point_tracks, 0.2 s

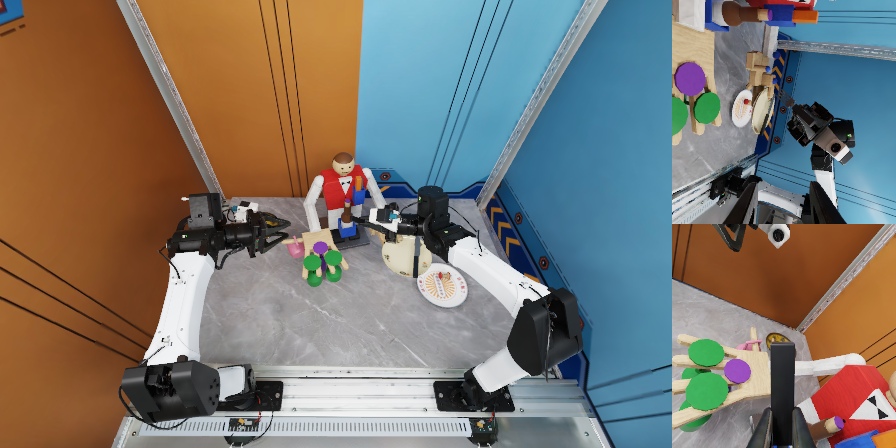R 75 -7 753, -93 -7 35, 12 -98 13, 13. L -129 14 689, 85 -11 51, 26 -76 -59, 36. Camera 885, -1 -64 -77
0: (408.5, 224.5, 0.711)
1: (362.8, 227.5, 0.751)
2: (364.0, 215.5, 0.755)
10: (234.6, 236.0, 0.628)
11: (286.2, 221.1, 0.673)
12: (283.0, 237.9, 0.706)

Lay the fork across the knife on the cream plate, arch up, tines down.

0: (420.5, 225.4, 0.687)
1: (375.0, 227.9, 0.745)
2: (376.0, 220.8, 0.750)
10: (225.3, 245.1, 0.619)
11: (278.0, 229.9, 0.669)
12: (272.5, 242.7, 0.708)
